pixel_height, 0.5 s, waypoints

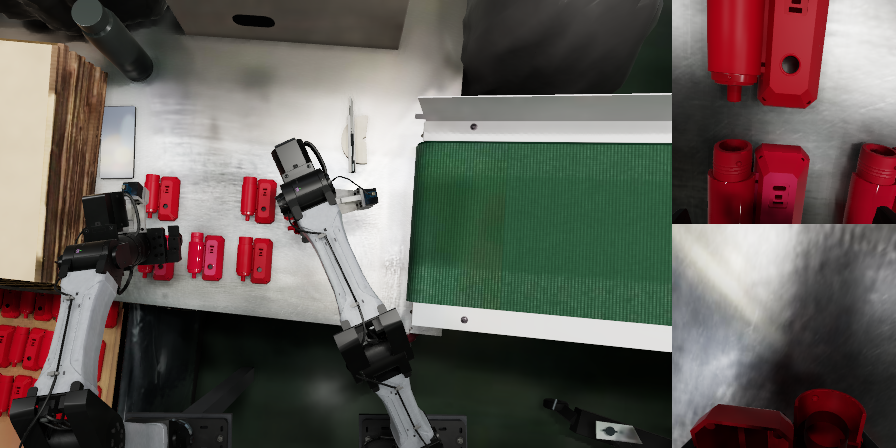R -49 1023 149, 2 100 3, 18 3 -98, 71. L -365 1018 93, 3 98 21, 100 -4 5, 94. Camera 1083, -1 99 12, 100 1 0

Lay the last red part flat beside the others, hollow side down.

R304197092511507536489 L175222104509472460501
